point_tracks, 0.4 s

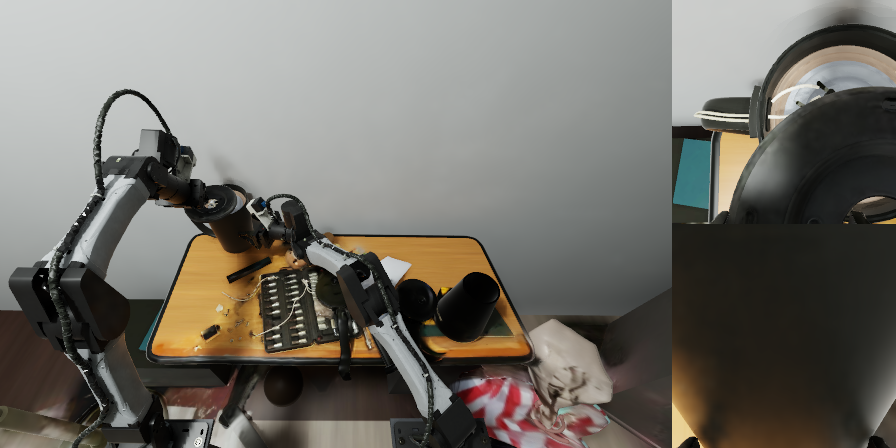R -265 5 920, -93 -13 34, 33 -70 64, 75. L -366 -63 787, -1 13 99, 100 2 1, 52. Camera 803, 2 -66 -75
0: (283.4, 231.3, 0.879)
1: (240.7, 237.1, 0.890)
2: (256.7, 215.2, 0.950)
10: (170.6, 188.5, 0.668)
11: (209.0, 200.3, 0.787)
12: (181.2, 199.6, 0.786)

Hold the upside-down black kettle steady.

0: (283.4, 231.3, 0.879)
1: (240.7, 237.0, 0.890)
2: (256.6, 215.3, 0.950)
10: (181.8, 178.7, 0.705)
11: (209.4, 191.4, 0.824)
12: (197.6, 191.1, 0.824)
